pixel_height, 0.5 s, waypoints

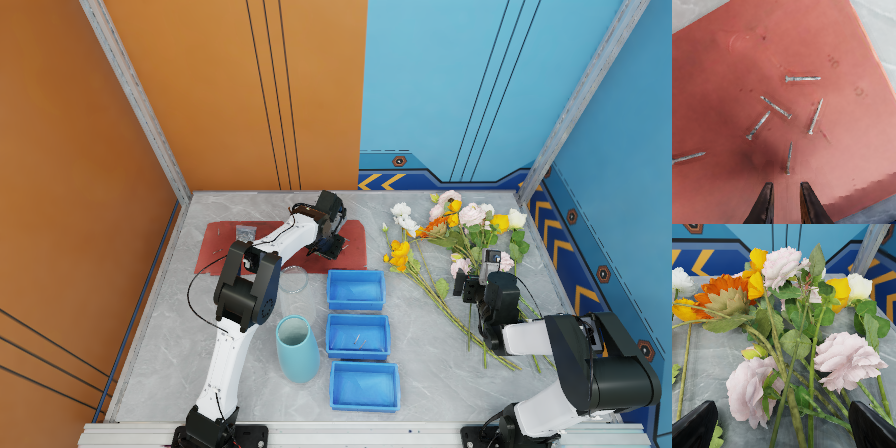R 370 817 499, 14 41 90, 99 -6 -13, 94. L -24 863 606, 16 93 32, 89 0 -46, 19. Camera 900, 0 77 63, 100 1 0

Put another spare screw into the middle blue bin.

R479273084 L332249032502501498501
